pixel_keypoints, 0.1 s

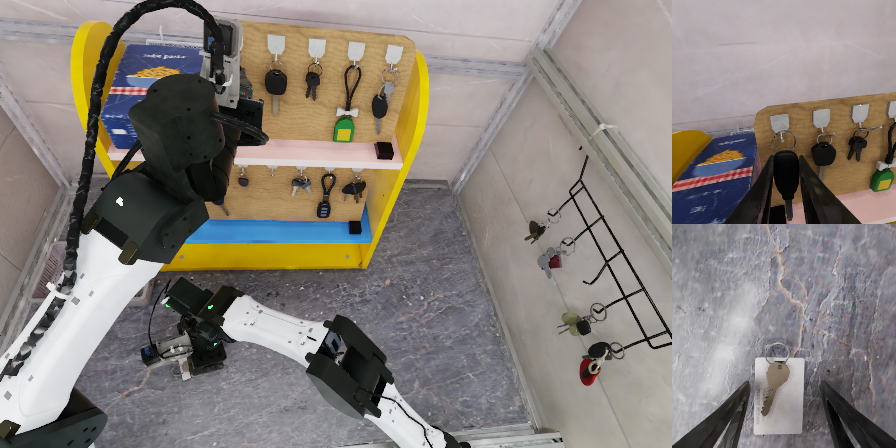R -308 287 782, -51 63 58, -44 -77 45, 71. L -140 -200 490, 3 -84 55, 97 15 18, 25. Camera 861, 14 -57 -81

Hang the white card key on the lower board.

R376665510365736505354674512 L377370502412280498382271500
